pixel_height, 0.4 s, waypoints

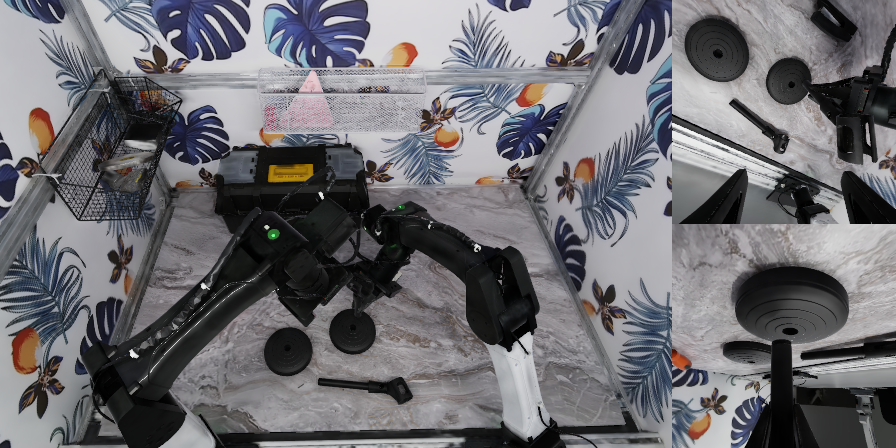R 52 781 411, -48 77 -42, 71 6 -71, 15. L -21 614 339, 22 95 22, 68 -31 66, 67. Camera 883, 0 77 64, 100 0 0

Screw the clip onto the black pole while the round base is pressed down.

R356310111489502501485 L323301267497500502499
